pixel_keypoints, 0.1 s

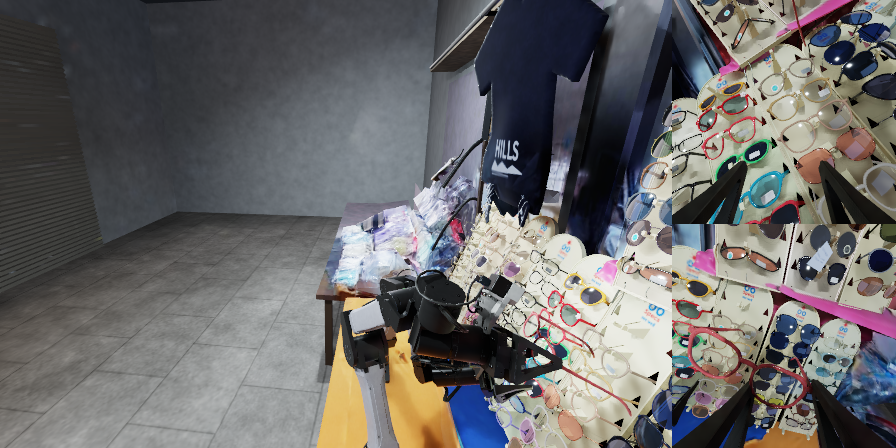R 318 204 509, 99 13 -8, -7 -8 -99, 60. L 418 328 740, 87 -26 -41, -10 73 -67, 77. Camera 860, 0 -95 -30

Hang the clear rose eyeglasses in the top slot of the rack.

R621699491687708483713730493 L635723487697752486686690479
